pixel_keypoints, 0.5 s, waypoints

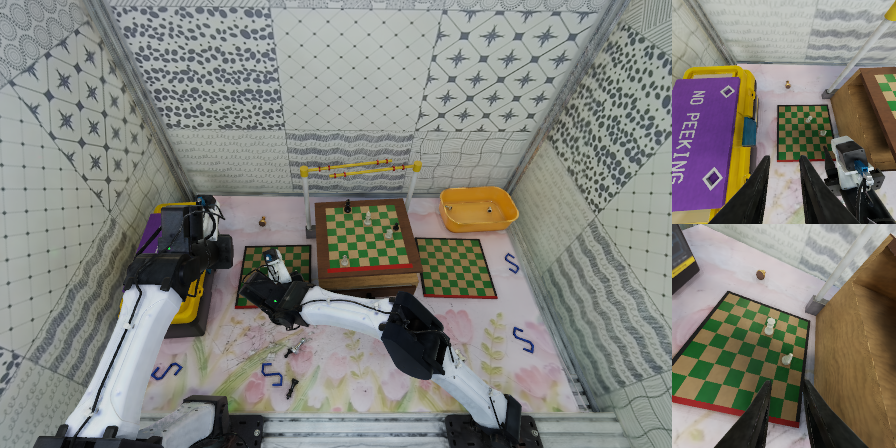R -127 149 892, -5 -23 97, 93 -36 -3, 31. L -260 48 741, 0 -11 99, 100 1 0, 29. Camera 879, 1 -63 -78

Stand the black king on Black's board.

R451637415443638419449614431 L363548500398532500373532500
